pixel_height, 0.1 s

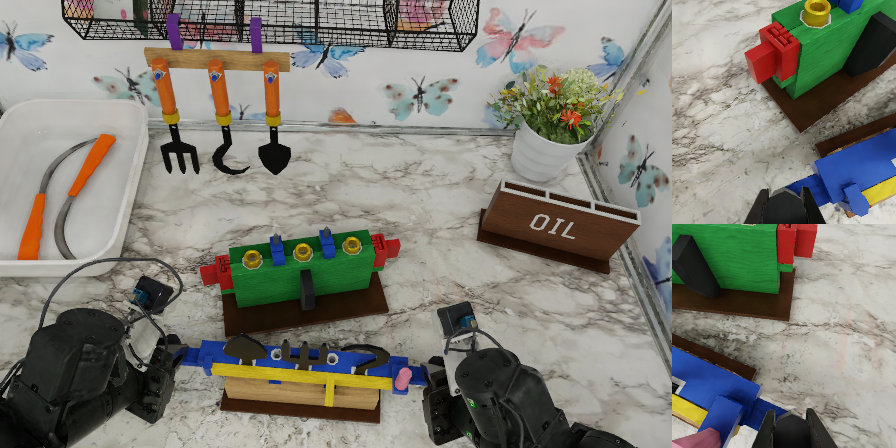R 160 601 229, -25 66 70, 94 1 33, 22. L -166 604 246, 33 67 67, 90 -1 -43, 22. Camera 698, 5 80 60, 100 -6 0

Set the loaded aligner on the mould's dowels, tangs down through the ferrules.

R442362118502501499478 L167341118502500500478
